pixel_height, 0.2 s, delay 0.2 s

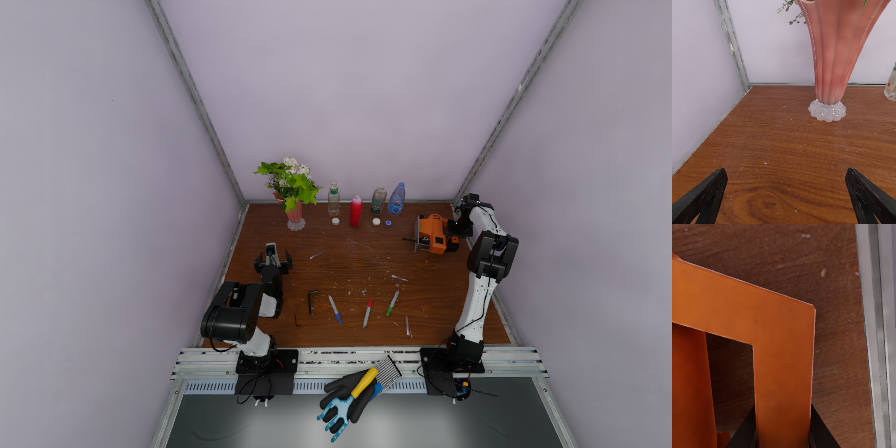R 552 847 618, 8 98 20, 97 -3 -24, 26. L -244 776 474, -22 18 96, 98 7 21, 91. Camera 895, 1 78 63, 100 -1 0

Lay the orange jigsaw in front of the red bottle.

R453233062506501501489
